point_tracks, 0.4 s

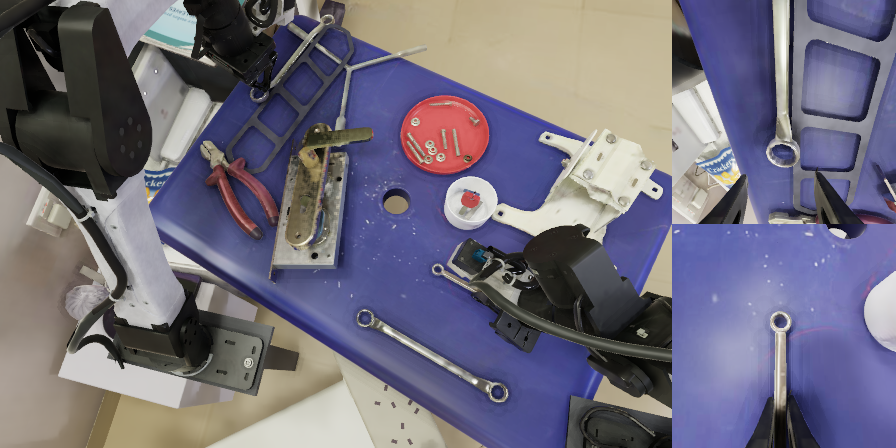R 195 93 633, -39 -2 92, 53 -82 21, 8. L -129 -225 727, 14 29 95, 77 57 -28, 46. Camera 663, -10 -31 -95
0: (555.0, 310.3, 0.523)
1: (476.8, 302.3, 0.630)
2: (486.7, 284.2, 0.636)
10: (223.7, 23.5, 0.613)
11: (267.5, 87.7, 0.718)
12: (236.8, 67.3, 0.736)

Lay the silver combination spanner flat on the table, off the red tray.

0: (554.2, 310.6, 0.521)
1: (476.2, 300.9, 0.628)
2: (483.7, 287.1, 0.633)
10: (223.6, 23.3, 0.613)
11: (267.7, 87.7, 0.717)
12: (236.5, 67.0, 0.736)
